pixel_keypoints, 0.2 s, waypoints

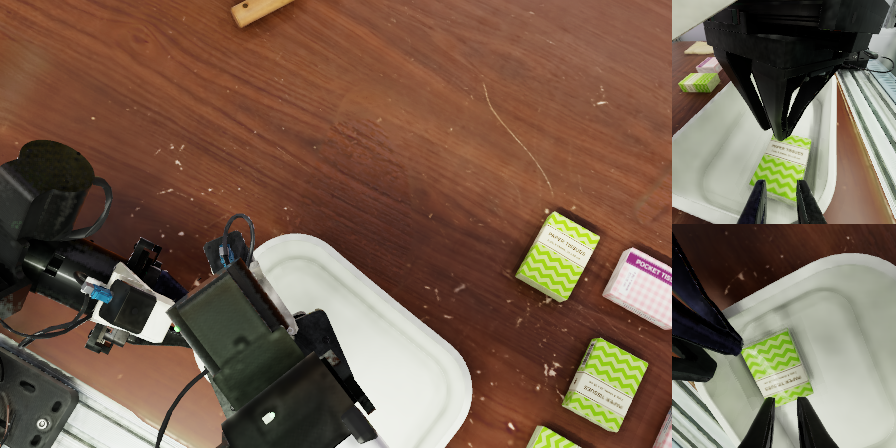R -53 114 681, -11 0 99, 91 -40 10, 15. L -116 96 690, 87 45 22, -43 89 -13, 20. Camera 774, 0 -21 -98

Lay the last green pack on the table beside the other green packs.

R445734525426706522458685521 L245577511359693519380625522
